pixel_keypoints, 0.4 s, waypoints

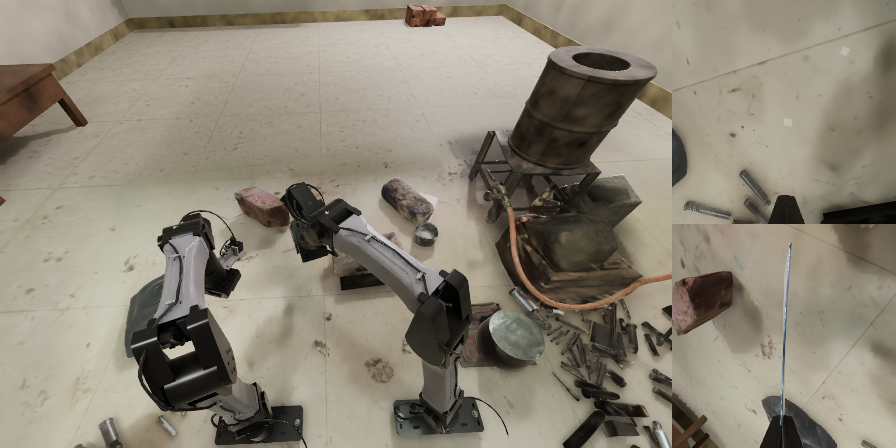R -88 53 737, -31 23 92, 31 94 -13, 1. L -286 181 729, 1 64 77, 97 18 -17, 0. Camera 826, -2 -66 -75

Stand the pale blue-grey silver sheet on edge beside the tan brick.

R499513526497543514497549509 L369563481389592495382590494
